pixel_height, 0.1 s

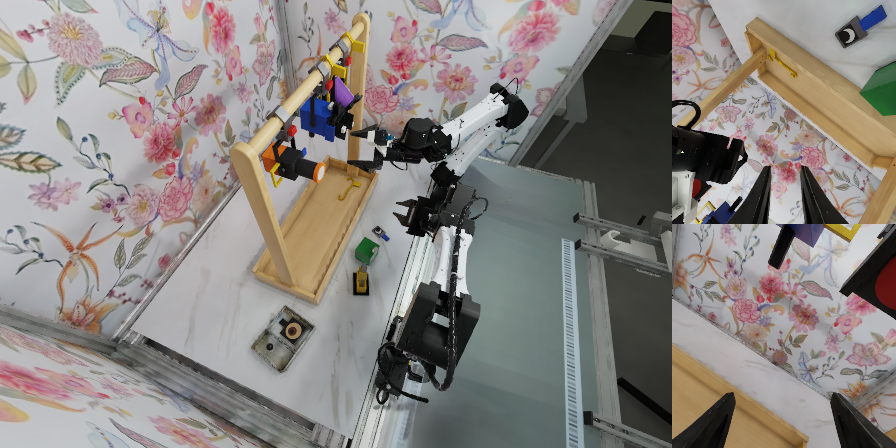R 47 579 662, -99 1 15, 12 -50 86, 81. L 174 659 496, -53 51 68, -28 65 -71, 26. Camera 883, -1 83 56, 100 1 0

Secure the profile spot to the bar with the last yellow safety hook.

R356161250517492474491 L399210223500500500499
